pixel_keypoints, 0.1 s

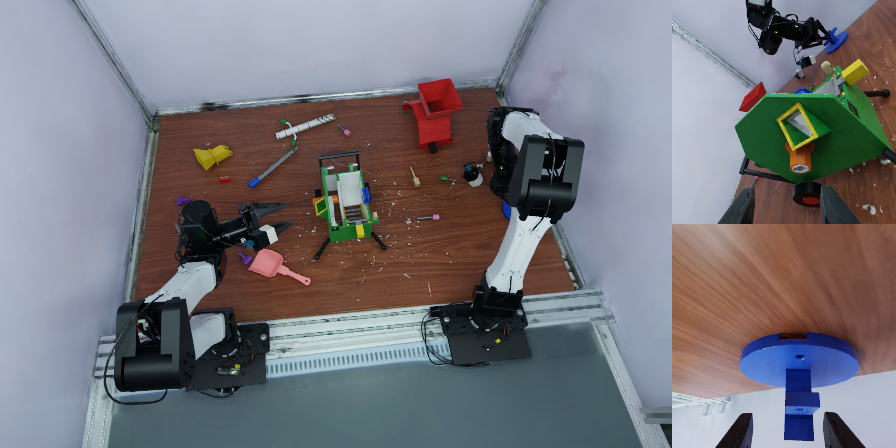R 470 -77 1015, 45 63 63, 49 -77 42, 39. L -120 -20 873, 91 -34 25, 23 90 38, 37. Camera 936, -2 -46 -89

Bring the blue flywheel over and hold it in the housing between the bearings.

R669408507673470508681442509 L397514500451506501444468498
